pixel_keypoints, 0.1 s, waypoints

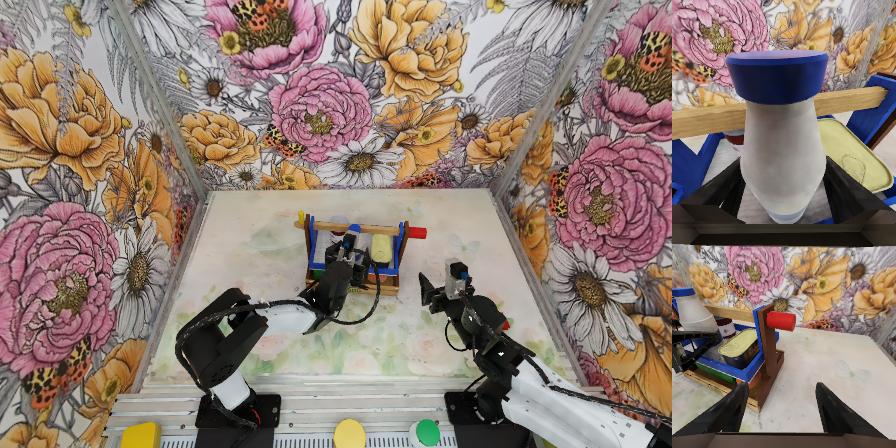R 254 128 795, -24 -63 73, 97 -19 15, 72. L 48 67 862, 31 -62 72, 95 25 -19, 73. Camera 889, 0 -63 -78

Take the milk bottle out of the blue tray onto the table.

R623633501583581503613569502 L505584501532542501503530499
